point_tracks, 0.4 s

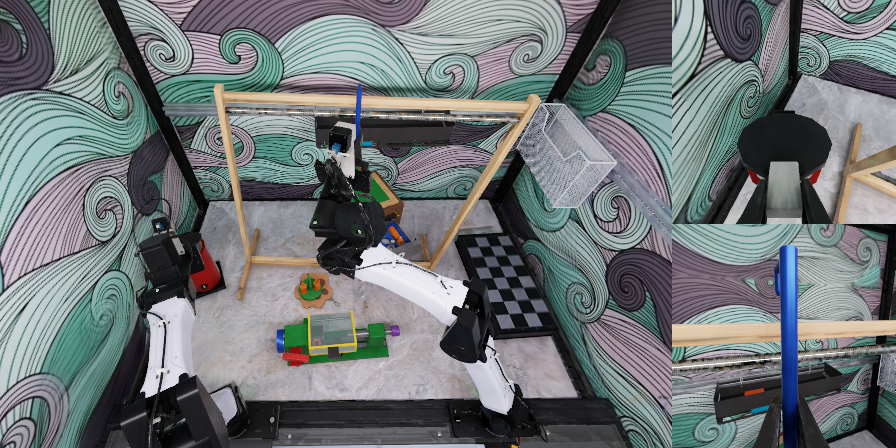R 39 -160 600, 31 -90 31, 94 25 -22, 9. L -393 69 800, -35 -29 89, 92 -30 26, 22. Camera 888, 0 -65 -76
0: (337.3, 194.6, 0.562)
1: (349.3, 138.4, 0.603)
2: (363.9, 141.3, 0.597)
10: (176.8, 271.2, 0.693)
11: (190.0, 248.5, 0.805)
12: (172.7, 253.9, 0.794)

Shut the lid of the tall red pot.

0: (337.3, 194.5, 0.562)
1: (351.4, 138.7, 0.602)
2: (361.5, 140.7, 0.597)
10: (180.7, 277.4, 0.708)
11: (194.1, 258.5, 0.824)
12: (179.3, 263.1, 0.814)
